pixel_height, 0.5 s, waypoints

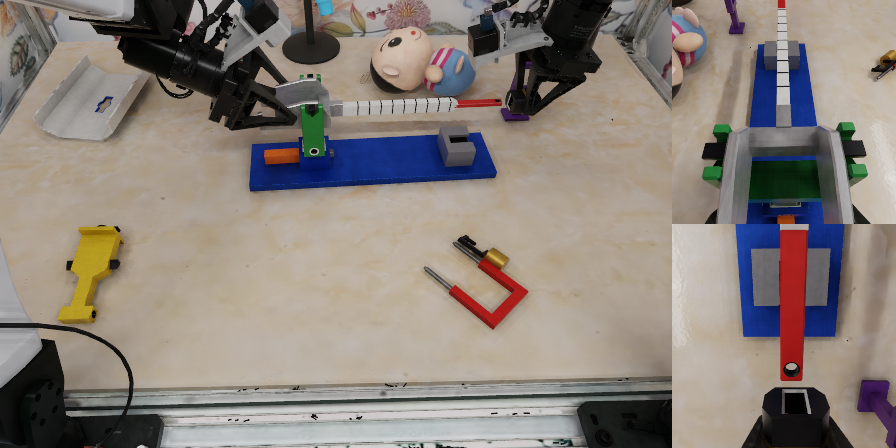R 257 376 526, -17 99 -1, -7 -1 100, 32. L -68 365 503, 86 51 6, 6 0 -100, 56. Camera 481, 0 77 63, 100 1 0

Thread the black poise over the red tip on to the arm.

R521098107499501500485 L285104116500500500485
